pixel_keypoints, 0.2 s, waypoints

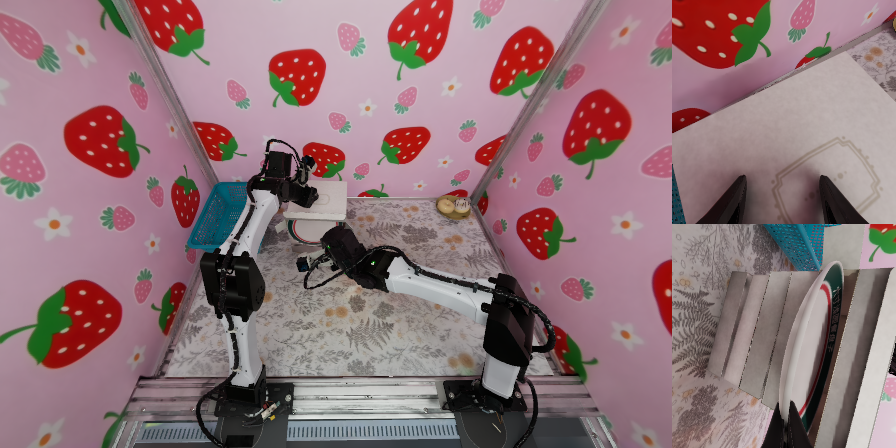R -27 53 724, -39 -27 88, -23 -90 -37, 4. L -92 -103 817, 39 -6 92, 84 42 -34, 54. Camera 798, 0 -64 -77

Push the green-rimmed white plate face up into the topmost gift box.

R508537526492520520490514524 L454453507483465505464452509
